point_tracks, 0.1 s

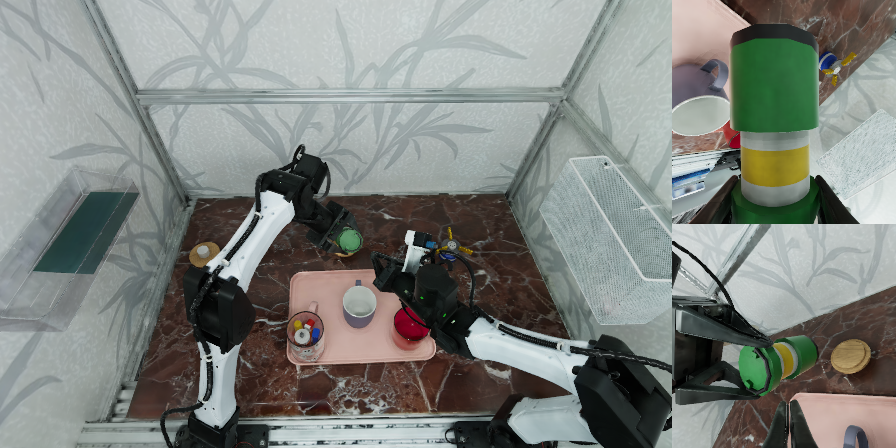R 92 76 798, -54 -52 66, 68 19 71, 0. L 33 39 814, 67 48 57, 57 -82 2, 54. Camera 889, 0 -64 -77
0: (411.3, 290.6, 0.719)
1: (373.1, 256.4, 0.791)
2: (378.3, 257.5, 0.806)
10: (313.8, 215.4, 0.745)
11: (358.7, 227.5, 0.814)
12: (340.9, 253.3, 0.813)

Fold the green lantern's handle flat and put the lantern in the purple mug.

0: (421.3, 271.9, 0.725)
1: (385.5, 243.8, 0.812)
2: (391.8, 244.4, 0.823)
10: (318.6, 230.9, 0.753)
11: (362.4, 256.5, 0.791)
12: (355.2, 268.5, 0.780)
